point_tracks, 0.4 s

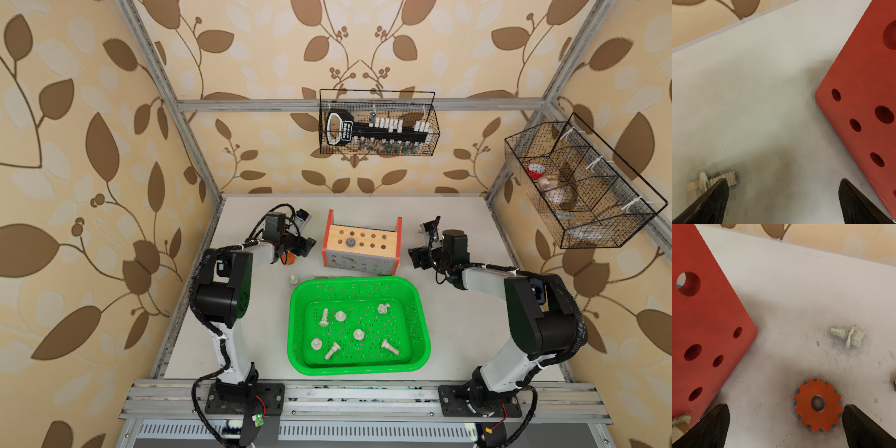R 291 83 965, -25 -20 95, 95 -26 19, 81. L -112 49 1010, 45 -9 89, 81 45 -37, 80. Camera 875, -1 -63 -77
0: (442.4, 259.7, 0.851)
1: (407.9, 252.4, 0.955)
2: (434.0, 244.3, 0.975)
10: (284.3, 242.6, 0.904)
11: (315.8, 244.3, 0.992)
12: (294.2, 231.3, 1.029)

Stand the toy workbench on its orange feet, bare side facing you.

0: (440.4, 257.9, 0.854)
1: (405.7, 252.1, 0.956)
2: (431.1, 243.3, 0.978)
10: (286.5, 240.0, 0.907)
11: (318.7, 242.7, 0.991)
12: (298.0, 229.0, 1.031)
